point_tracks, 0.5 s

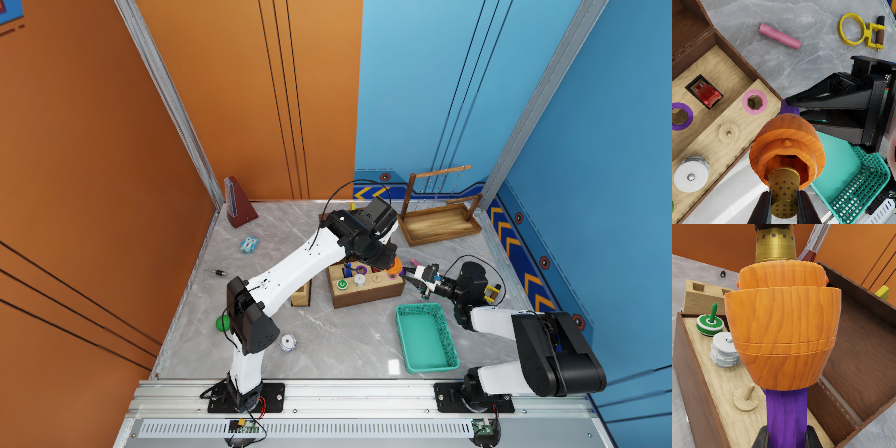R 205 146 829, -88 -28 39, 38 -90 21, 19. L 135 102 747, 49 40 77, 78 20 -60, 15. Camera 879, -1 -65 -76
0: (445.1, 287.3, 0.782)
1: (401.8, 278.7, 0.825)
2: (406.1, 266.5, 0.833)
10: (367.8, 247.1, 0.655)
11: (391.5, 263.6, 0.737)
12: (380.0, 259.9, 0.758)

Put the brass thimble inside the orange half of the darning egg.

0: (445.6, 286.2, 0.780)
1: (403.2, 274.6, 0.824)
2: (405.3, 268.3, 0.828)
10: (366.7, 246.1, 0.650)
11: (388.9, 261.4, 0.737)
12: (382.3, 259.4, 0.749)
